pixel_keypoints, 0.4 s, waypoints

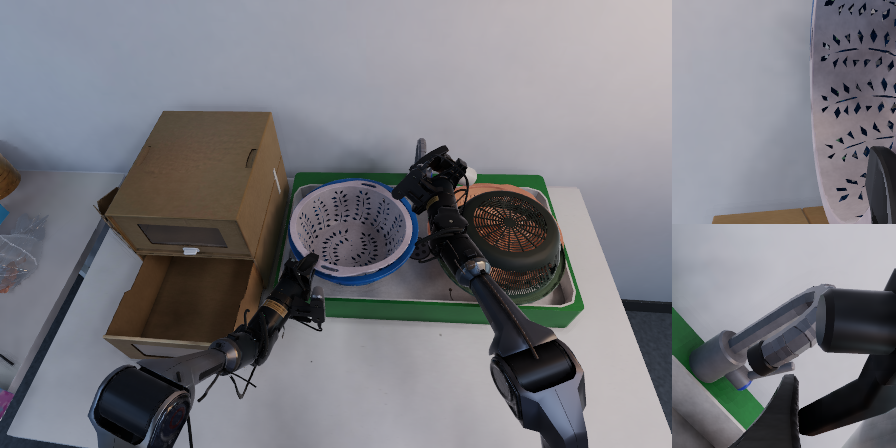R 212 -119 874, 8 -64 77, 53 -62 -57, 67. L -50 76 852, 46 -65 60, 0 68 74, 4. Camera 889, -6 -61 -79

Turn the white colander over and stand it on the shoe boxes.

R604468500585438498610399502 L446618502478564515476540487
